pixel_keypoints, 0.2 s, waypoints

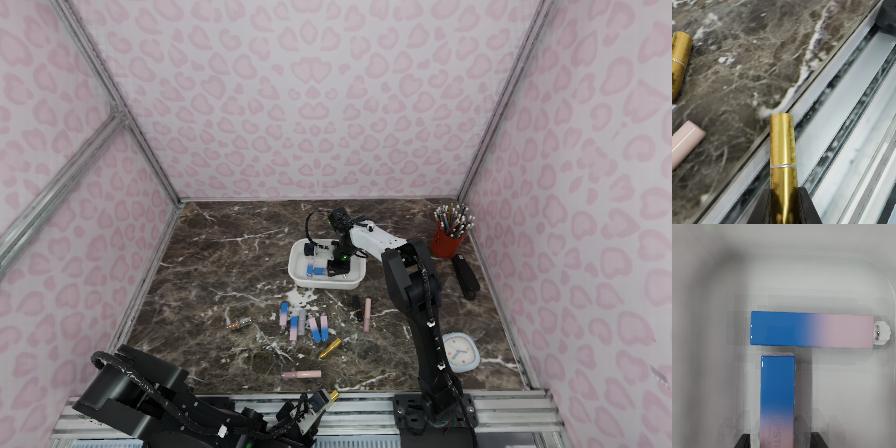R -16 150 992, -35 59 73, 5 -77 64, 36. L -43 462 741, 60 3 80, 62 62 -48, 17. Camera 885, 1 -64 -77

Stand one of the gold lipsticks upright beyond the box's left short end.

R509540500495581497496555503 L444800463483769474478758464
